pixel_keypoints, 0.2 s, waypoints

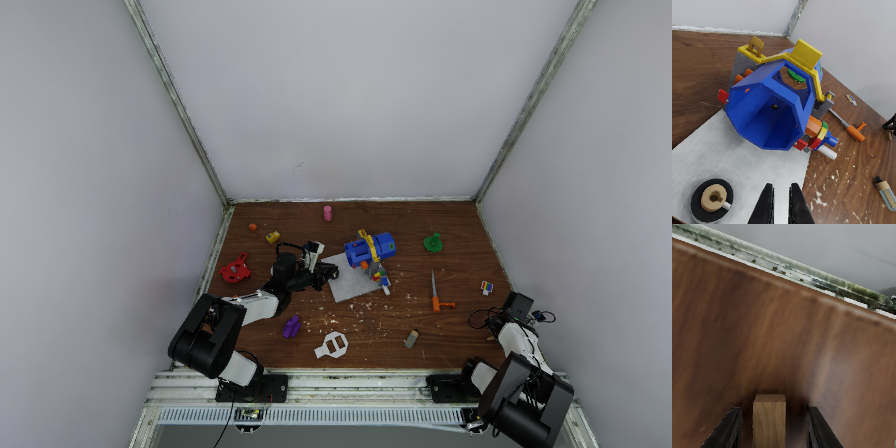R 536 354 851, 50 44 74, 31 71 -63, 44. L -10 146 887, 83 -20 53, 56 27 -78, 12. Camera 910, -2 -64 -77

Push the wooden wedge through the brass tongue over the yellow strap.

R666658506659649510675682505 L465582498499567503495564495
